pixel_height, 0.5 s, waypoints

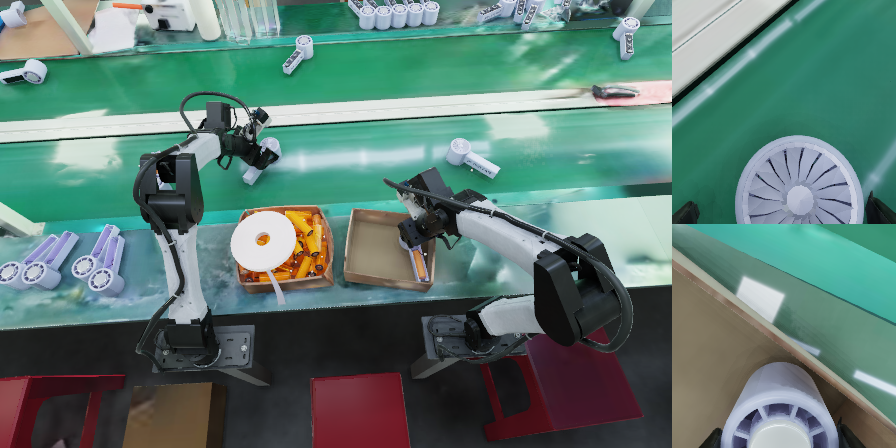R 179 831 412, -14 95 29, 88 -1 47, 59. L -228 864 704, 49 72 49, 72 -2 -69, 91. Camera 899, -2 89 46, 100 2 0

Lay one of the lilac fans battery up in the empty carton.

R414233060500501499459 L268147037501500500501
